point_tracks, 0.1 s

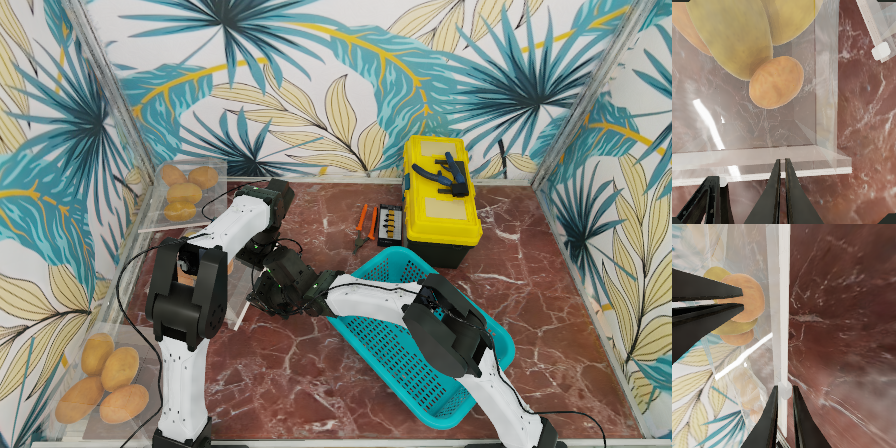R -191 172 911, -74 21 64, 60 63 49, 12. L -198 87 946, -32 49 81, 32 -75 58, 4. Camera 875, 3 -63 -78
0: (287.3, 293.8, 0.834)
1: (247.6, 295.2, 0.903)
2: (257.6, 302.8, 0.919)
10: (261.4, 237.4, 0.849)
11: (254.9, 256.6, 0.953)
12: (250.5, 264.5, 0.939)

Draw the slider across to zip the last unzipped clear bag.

0: (287.3, 293.8, 0.834)
1: (249.3, 296.4, 0.906)
2: (256.1, 301.6, 0.917)
10: (261.5, 241.3, 0.858)
11: (254.5, 262.7, 0.959)
12: (250.8, 269.3, 0.946)
